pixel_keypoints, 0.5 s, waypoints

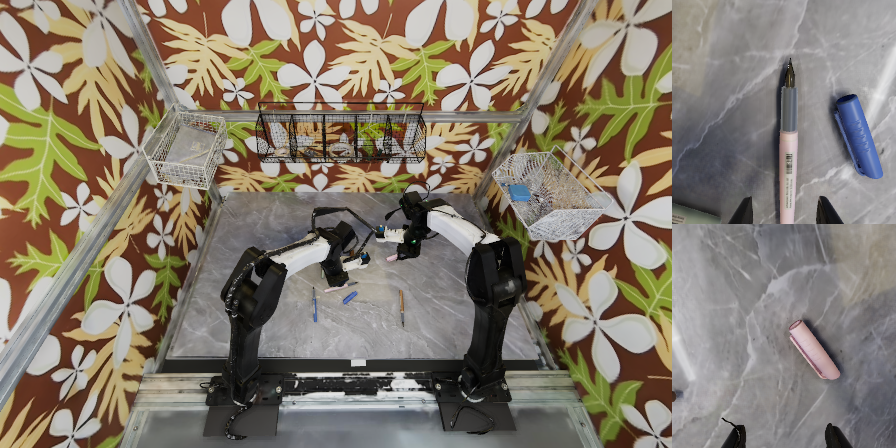R 227 98 941, -13 56 82, 26 -78 58, 38. L 10 185 916, 19 58 79, 30 74 -61, 32. Camera 884, 0 -63 -78

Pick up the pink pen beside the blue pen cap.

R573510537563549529561532525 L498567531507603525502579530
